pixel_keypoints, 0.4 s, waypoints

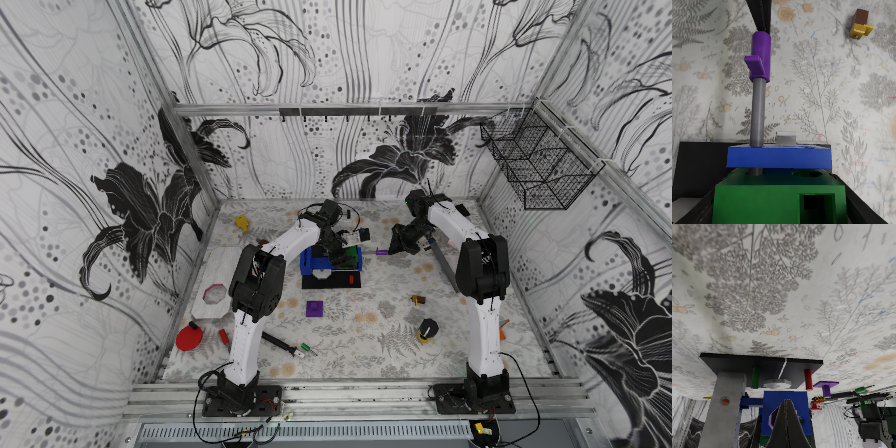R 189 94 965, -50 62 60, 16 75 -64, 0. L 53 110 949, 60 50 63, 4 76 -64, 66. Camera 895, -1 -64 -77

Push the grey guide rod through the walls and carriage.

R568509502543538499545545499 L494524500517557515516540487
